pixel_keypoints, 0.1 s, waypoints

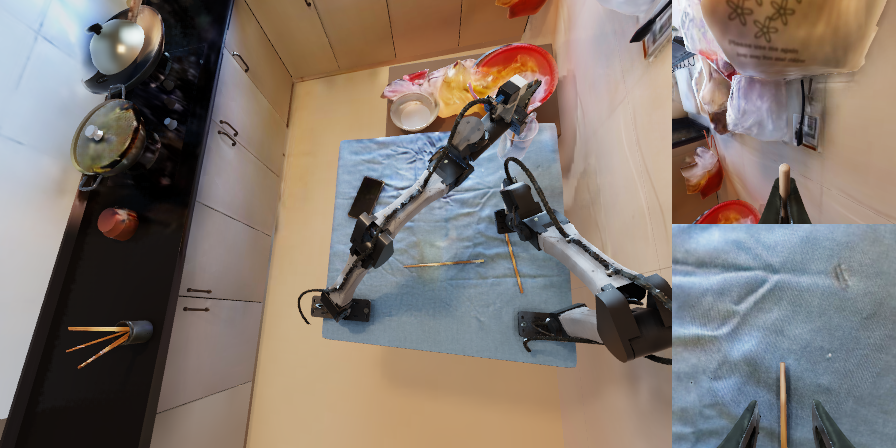R 501 -21 935, 23 -12 97, 96 -16 -25, 39. L 422 -294 680, 67 -69 -27, 59 71 -37, 5. Camera 1060, -29 -26 -92

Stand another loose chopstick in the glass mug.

R684501503658498504683492501 L653354497700286485692279483
